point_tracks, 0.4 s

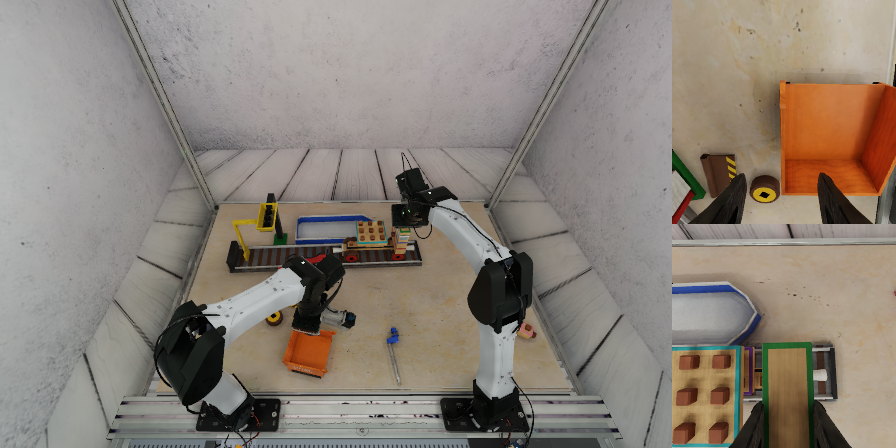R 211 -12 928, -1 16 99, 100 -3 2, 31. L -64 268 793, 1 66 75, -21 73 -64, 52. Camera 880, -1 -66 -75
0: (413.2, 212.7, 0.809)
1: (394.9, 220.4, 0.927)
2: (410.9, 219.9, 0.928)
10: (309.1, 303.2, 0.703)
11: (308.7, 336.8, 0.770)
12: (315.9, 311.3, 0.816)

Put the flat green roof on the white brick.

0: (412.6, 216.6, 0.813)
1: (399.9, 226.4, 0.930)
2: (406.2, 226.1, 0.930)
10: (309.2, 303.2, 0.703)
11: (308.7, 336.9, 0.770)
12: (315.9, 311.2, 0.816)
